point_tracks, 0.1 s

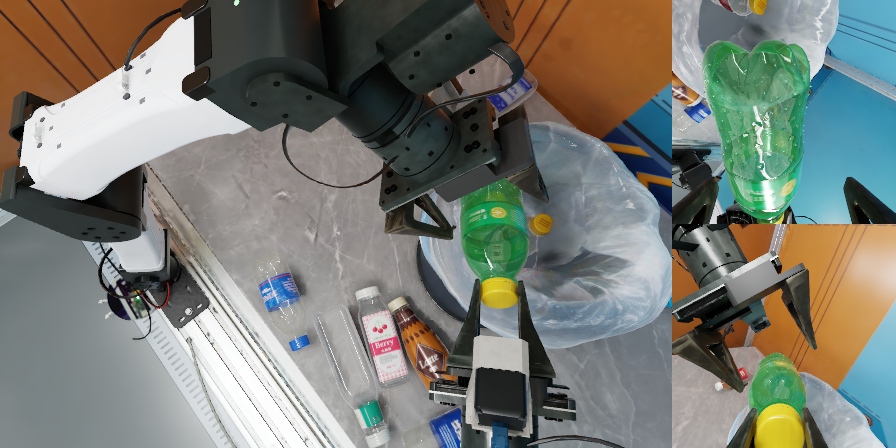R 138 60 366, 10 -96 25, 93 0 -36, 30. L 137 -12 385, 71 50 50, 69 -35 -63, 88. Camera 747, 0 -30 -96
0: (498.5, 449.4, 0.336)
1: (468.0, 293.2, 0.375)
2: (531.0, 296.6, 0.357)
10: (404.1, 128.7, 0.326)
11: (549.4, 185.7, 0.351)
12: (437.9, 231.3, 0.420)

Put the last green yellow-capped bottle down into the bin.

0: (506.5, 444.3, 0.333)
1: (480.8, 288.0, 0.374)
2: (536.6, 291.7, 0.358)
10: (369.1, 93.4, 0.326)
11: (512.8, 149.1, 0.358)
12: (407.3, 196.0, 0.427)
